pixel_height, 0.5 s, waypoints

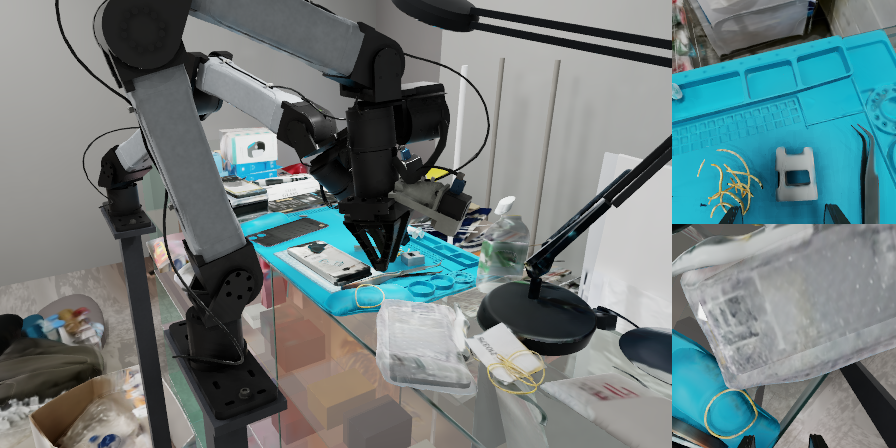R 62 268 603, 12 99 -7, -47 -1 -88, 27. L 105 316 814, 66 72 21, 29 1 -96, 42. Camera 371, 0 34 94, 100 0 0

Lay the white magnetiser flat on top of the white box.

R385258103500501499501 L400237050502500498501
